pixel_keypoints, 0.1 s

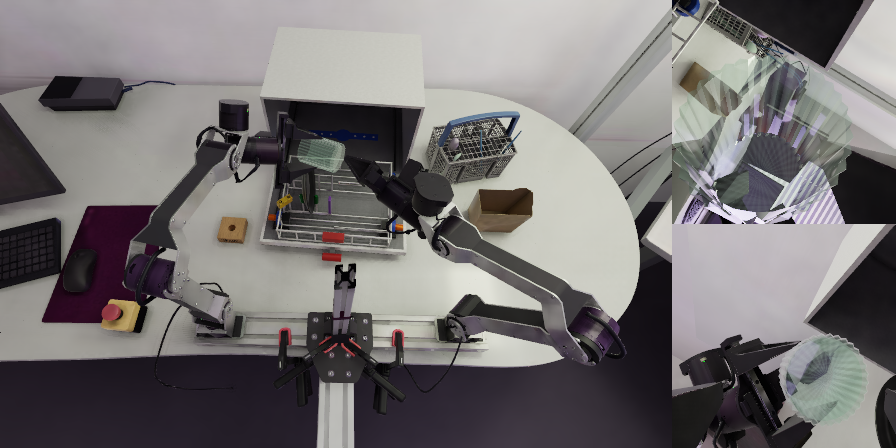R 43 -121 733, -70 -60 39, 39 14 91, 85. L -44 -161 783, 94 -3 33, 15 -85 -50, 65. Camera 920, 1 -48 -88

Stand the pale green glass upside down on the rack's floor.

R564463500510402496529426504 L429390496486378499483406474
